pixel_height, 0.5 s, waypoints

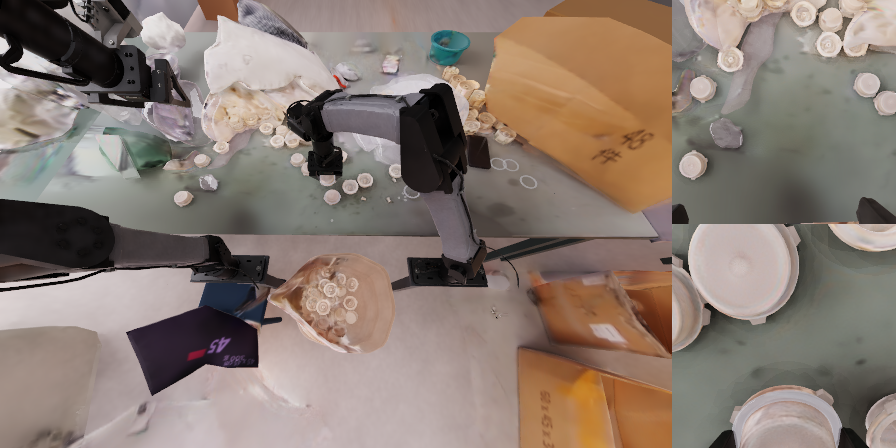R -33 520 396, 2 100 9, 100 -2 -2, 55. L -350 245 372, 1 87 49, 100 0 -1, 92. Camera 565, -1 92 39, 100 1 0

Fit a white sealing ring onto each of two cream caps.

R350196071501500501494 L160100320
